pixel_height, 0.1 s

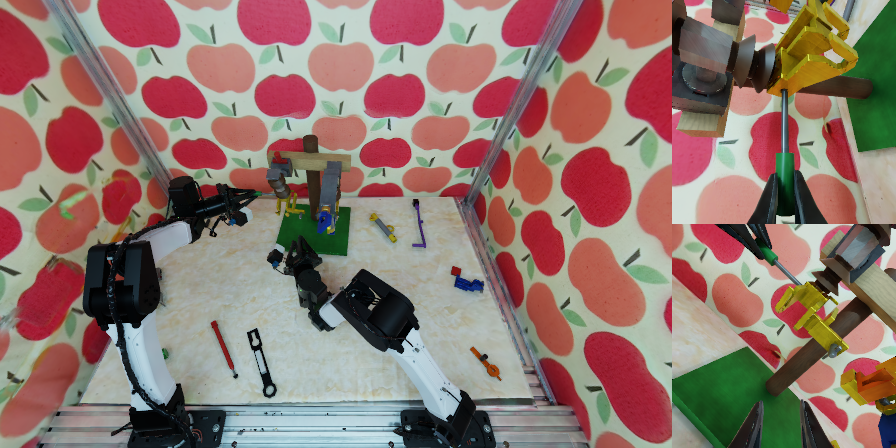R -116 675 499, -24 -11 96, 72 -68 11, 28. L -258 589 616, 82 12 56, -2 98 -19, 13. Camera 798, 0 76 65, 100 0 0

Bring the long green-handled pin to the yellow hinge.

R298242123500500500501 L253195208499499500487
